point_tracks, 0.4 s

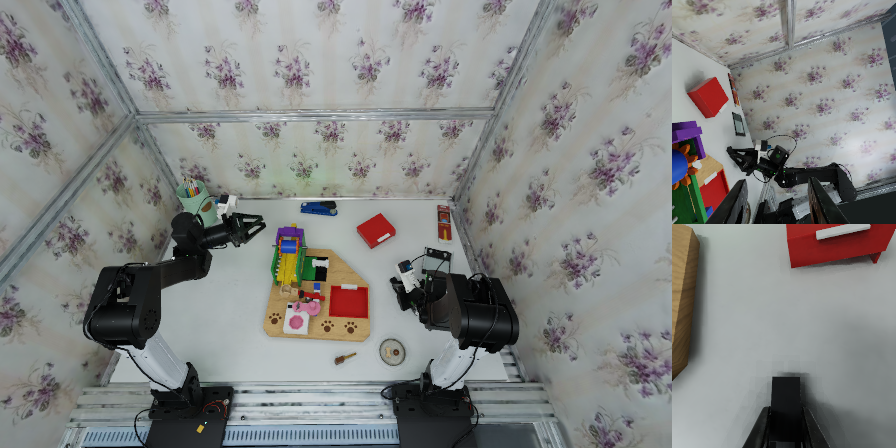R 207 205 965, -38 -16 91, 88 -36 30, 20. L -217 -5 825, 93 -31 21, 6 -42 -91, 42. Camera 887, 0 -64 -77
0: (421.4, 299.9, 0.855)
1: (393.2, 288.1, 0.959)
2: (403.0, 283.1, 0.971)
10: (216.9, 235.8, 0.799)
11: (257.6, 217.5, 0.796)
12: (261.4, 226.7, 0.853)

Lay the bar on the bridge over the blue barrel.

0: (419.9, 287.9, 0.832)
1: (392.7, 276.2, 0.937)
2: (397.6, 273.4, 0.943)
10: (236.9, 241.3, 0.822)
11: (276.9, 224.6, 0.823)
12: (279.0, 231.9, 0.870)
